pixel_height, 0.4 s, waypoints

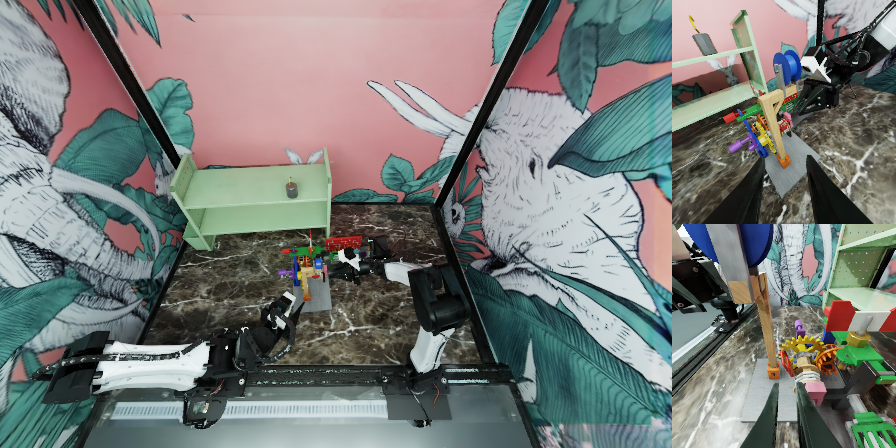R 4 762 408, -98 19 -11, -11 3 99, 15. L -104 707 281, 46 23 86, 86 14 -50, 41. Camera 891, 2 77 63, 100 -2 0

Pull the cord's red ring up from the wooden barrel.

R331273127514500501499 L294302184500499501499
